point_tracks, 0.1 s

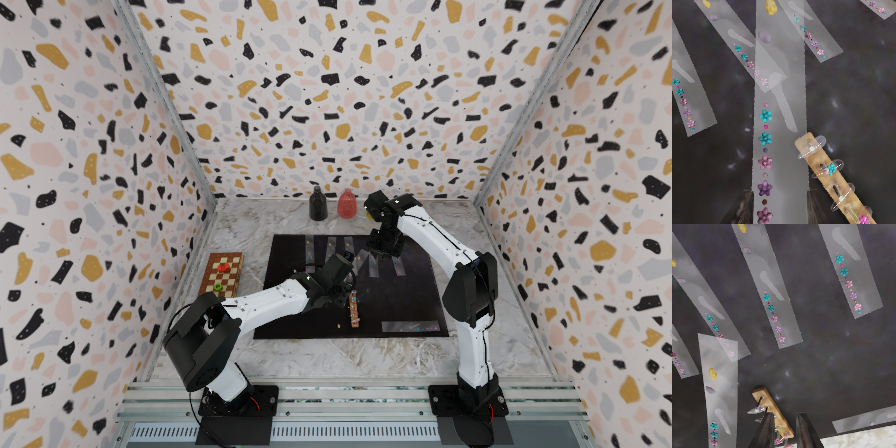R 139 105 885, -7 59 80, 92 36 -18, 15. L 15 194 862, 31 15 94, 85 40 -34, 31. Camera 878, 1 -65 -76
0: (388.2, 235.9, 0.789)
1: (374.5, 255.0, 0.888)
2: (385.0, 259.2, 0.882)
10: (328.0, 289.5, 0.750)
11: (348.0, 290.6, 0.854)
12: (334.0, 282.8, 0.871)

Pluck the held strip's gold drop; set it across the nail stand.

0: (384.5, 235.6, 0.792)
1: (372.5, 254.2, 0.893)
2: (382.2, 259.5, 0.883)
10: (342.9, 294.4, 0.735)
11: (359.6, 296.0, 0.840)
12: (348.5, 289.0, 0.854)
